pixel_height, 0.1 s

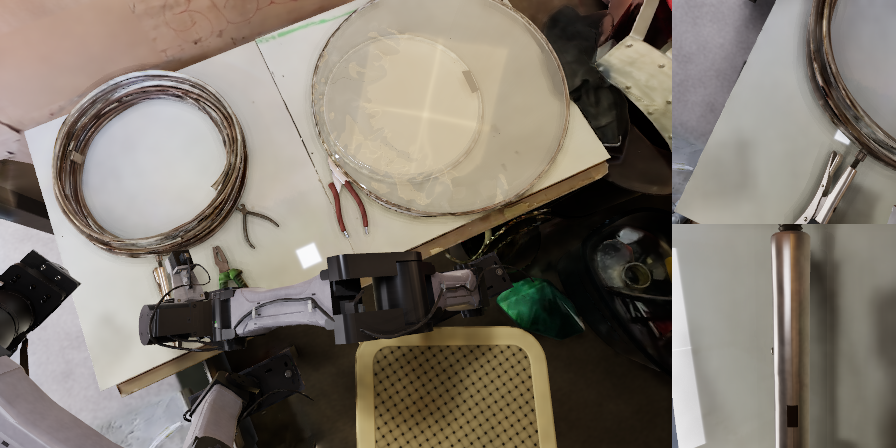R -311 760 -4, -67 74 7, 73 64 24, 13. L -409 539 21, -34 90 29, 65 -1 76, 80. Camera 796, 0 98 21, 100 0 0

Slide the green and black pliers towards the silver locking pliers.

R171316029500499501487 L036294257500500500501
